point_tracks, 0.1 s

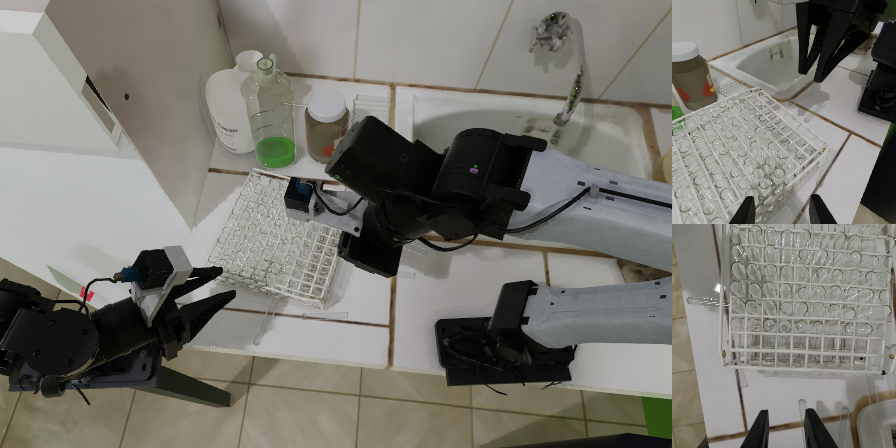R 15 27 578, -42 28 86, 26 -88 41, 24. L -147 77 553, 80 -33 51, 55 75 -37, 35. Camera 685, 1 -43 -90
0: (396.0, 217.8, 0.475)
1: (343.1, 259.5, 0.569)
2: (351.3, 229.8, 0.587)
10: (120.0, 328.0, 0.492)
11: (229.6, 303.1, 0.543)
12: (210.2, 268.4, 0.563)

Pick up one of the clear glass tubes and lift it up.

0: (390.1, 248.9, 0.476)
1: (337.8, 288.6, 0.568)
2: (342.1, 257.4, 0.586)
10: (122.9, 329.7, 0.489)
11: (233.3, 303.4, 0.534)
12: (214.3, 268.4, 0.555)
